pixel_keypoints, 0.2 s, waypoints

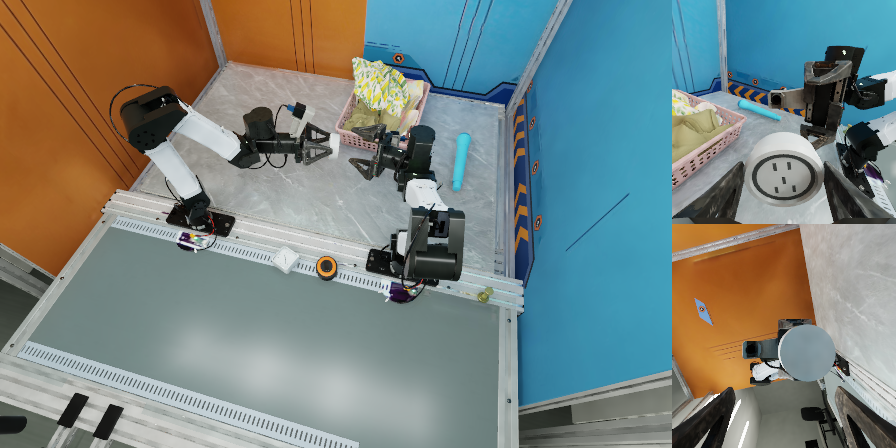R 49 -205 930, -88 -36 30, -5 71 70, 91. L -21 -219 967, 100 1 2, 1 71 -71, 71. Camera 888, 0 -54 -84

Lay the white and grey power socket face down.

R561403498520353494517411502 L449376491492382501493367471
